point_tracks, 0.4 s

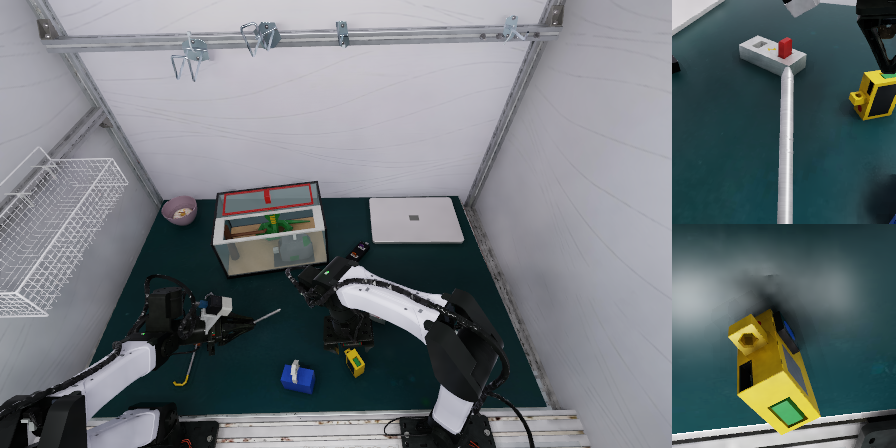R 37 290 750, 14 78 61, 99 -11 -10, 63. L -211 241 773, 94 -2 35, 26 71 -65, 16. Camera 856, -2 -67 -74
0: (345.2, 317.6, 0.677)
1: (334.0, 349.9, 0.754)
2: (369.7, 347.4, 0.746)
10: (192.9, 331.6, 0.731)
11: (248.3, 331.5, 0.761)
12: (247.0, 317.8, 0.785)

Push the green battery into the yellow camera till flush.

0: (343.2, 310.2, 0.679)
1: (335.6, 353.7, 0.734)
2: (368.5, 338.2, 0.752)
10: (192.9, 331.6, 0.731)
11: (248.0, 328.4, 0.767)
12: (247.3, 320.8, 0.780)
